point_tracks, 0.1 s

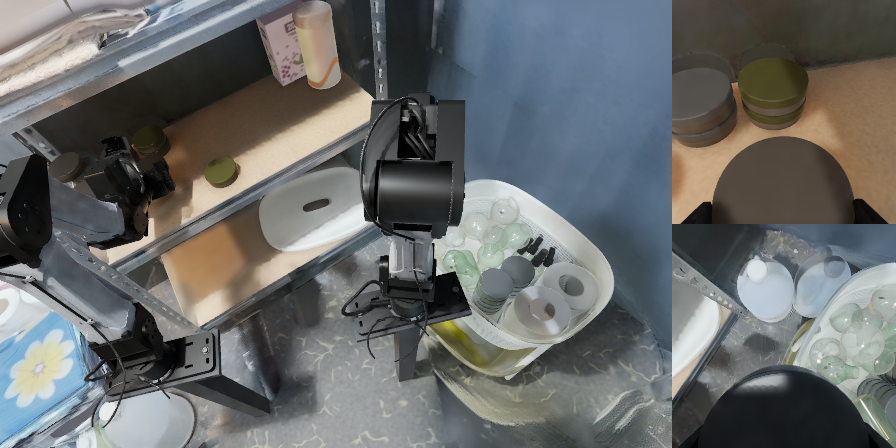R 192 -105 848, 31 10 95, 90 30 -32, 78. L -429 -119 895, -20 -52 83, 95 -32 3, 76. Camera 1046, -14 -52 -84
0: (419.3, 161.4, 0.734)
1: (403.6, 169.3, 0.864)
2: (447.7, 181.2, 0.832)
10: (135.7, 196.5, 0.796)
11: (167.8, 165.2, 0.896)
12: (127.1, 178.5, 0.894)

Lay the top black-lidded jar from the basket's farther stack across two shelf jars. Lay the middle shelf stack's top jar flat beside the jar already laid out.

0: (384.6, 149.7, 0.725)
1: (375.2, 164.3, 0.848)
2: (401.6, 165.7, 0.837)
10: (145.5, 212.6, 0.782)
11: (178.7, 177.7, 0.871)
12: (155.0, 180.3, 0.877)
